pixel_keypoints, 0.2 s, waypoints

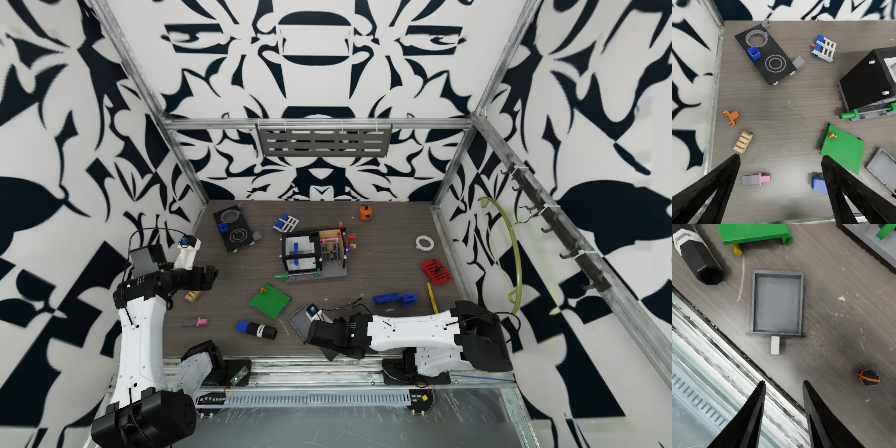R -25 347 762, -30 34 89, 71 -55 45, 38. L -412 146 754, 4 1 100, 100 8 -4, 89. Camera 891, 1 -63 -77

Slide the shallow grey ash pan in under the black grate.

R498682499479682503493661501 L339584500384574500347569500
